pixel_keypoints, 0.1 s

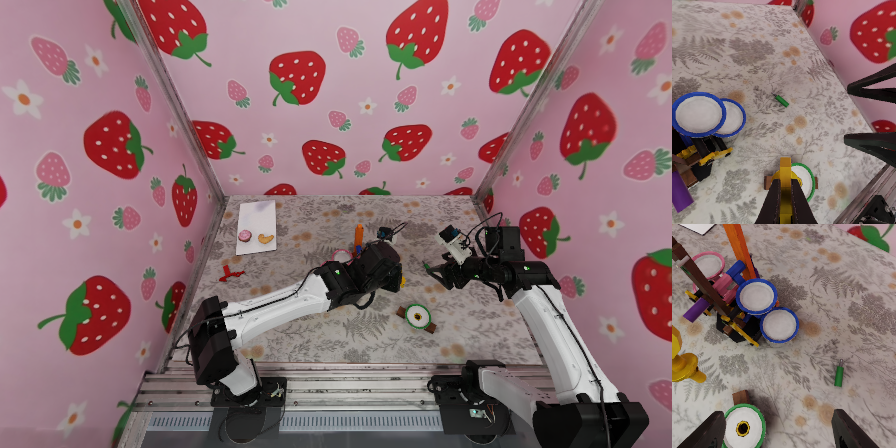R 287 112 756, -48 5 88, 75 -49 44, 71. L 156 119 728, 61 -4 80, 79 13 -60, 8. Camera 886, -1 -63 -78

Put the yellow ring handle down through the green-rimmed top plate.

R646557519599572530624549522 L537582498563569502555567495
